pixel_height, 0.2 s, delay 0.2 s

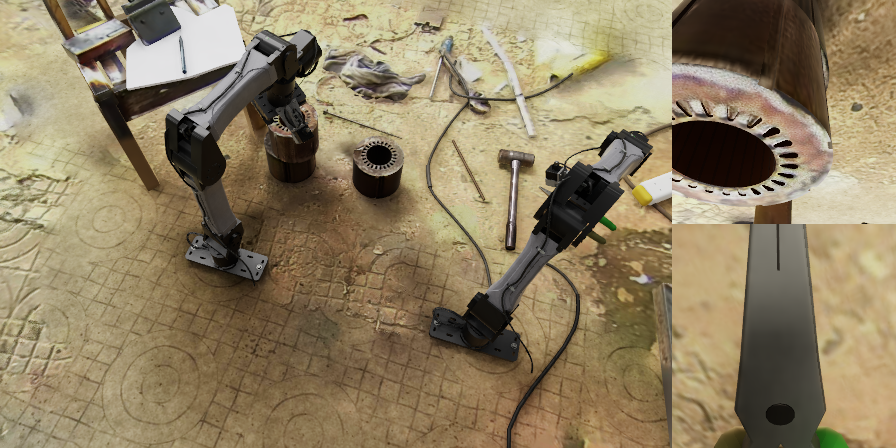R 588 1041 658, -1 100 0, 68 0 73, 60. L -138 885 836, -15 94 30, -80 6 -59, 59. Camera 1135, 0 86 52, 100 0 0

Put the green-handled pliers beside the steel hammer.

R601211094499501499458 L278114250500500500501
